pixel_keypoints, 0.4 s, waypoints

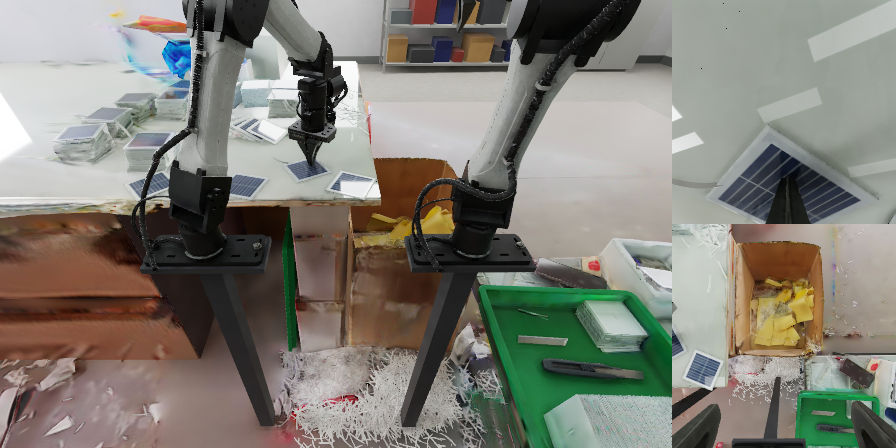R 273 -363 591, 1 37 93, 100 -2 0, 92. L -62 -162 832, -8 77 64, 92 30 -25, 0. Camera 1205, 0 -77 -64

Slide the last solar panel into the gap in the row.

R684113500618203500681201500 L470349462473420467466416467
